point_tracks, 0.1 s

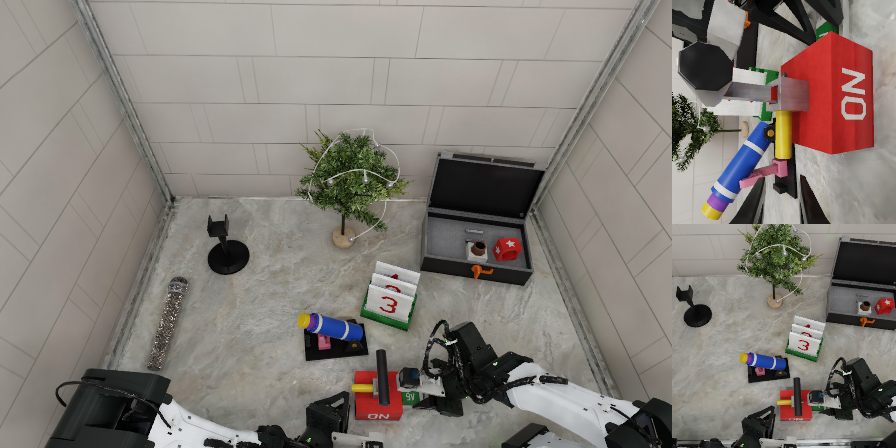R 175 372 850, -60 50 62, -3 77 -64, 38. L 16 353 780, 50 -29 82, -1 94 34, 26. Camera 922, 1 -65 -76
0: (461.7, 383.0, 0.775)
1: (415.8, 383.1, 0.869)
2: (418.6, 411.2, 0.832)
10: (310.9, 448.8, 0.682)
11: (344.1, 411.7, 0.788)
12: (344.5, 393.6, 0.772)

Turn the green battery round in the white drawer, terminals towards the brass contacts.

0: (461.0, 382.1, 0.777)
1: (415.3, 382.2, 0.871)
2: (418.0, 410.4, 0.833)
10: (310.8, 448.7, 0.682)
11: (344.1, 411.7, 0.788)
12: (344.4, 393.4, 0.772)
